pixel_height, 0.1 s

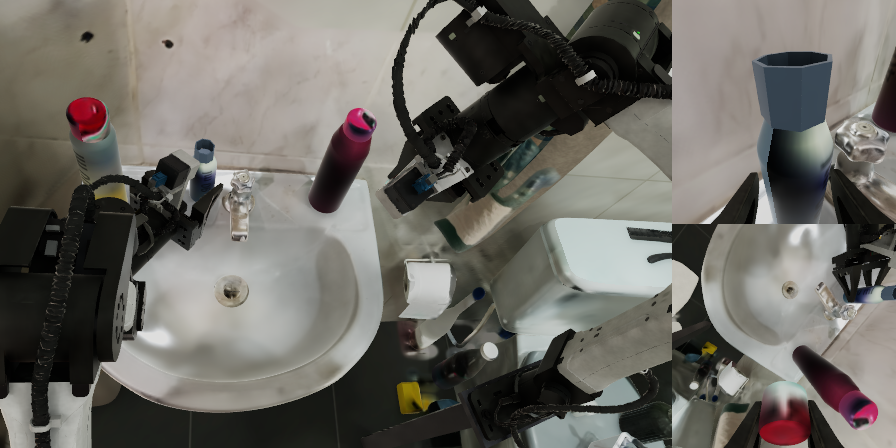R 203 452 316, -32 95 1, -69 -24 68, 31. L -27 655 410, 52 8 85, 85 2 -52, 51. Camera 701, 23 85 47, 97 -26 0

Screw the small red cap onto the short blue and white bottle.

R407183249500500500469 L200184034496499499501
